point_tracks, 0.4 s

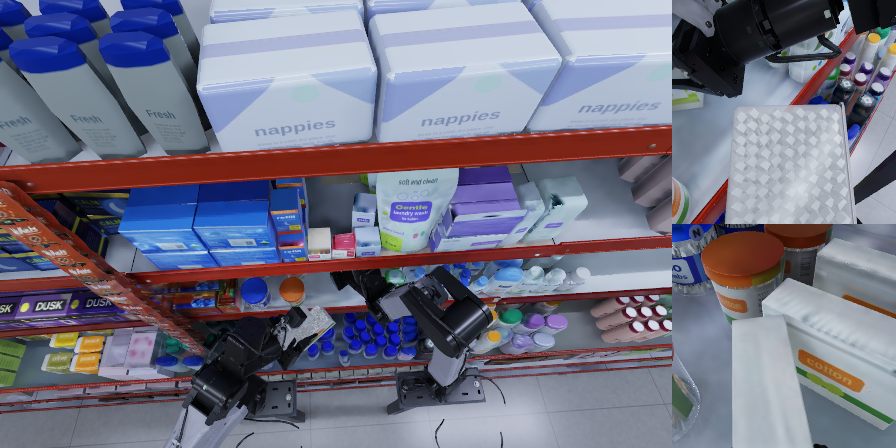R -10 94 1006, -56 -38 74, 78 -55 31, 33. L -68 243 824, 68 -18 71, 62 66 -42, 46. Camera 980, -2 -51 -86
0: (358.1, 278.2, 0.917)
1: (325.2, 262.8, 0.998)
2: (339.8, 252.0, 1.014)
10: (263.6, 351.4, 0.739)
11: (315.0, 340.3, 0.810)
12: (298.3, 317.7, 0.838)

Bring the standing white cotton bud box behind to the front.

0: (356.6, 281.0, 0.918)
1: (324.8, 266.5, 1.001)
2: (335.4, 257.7, 1.014)
10: (263.6, 351.4, 0.739)
11: (314.4, 339.6, 0.811)
12: (298.8, 318.4, 0.837)
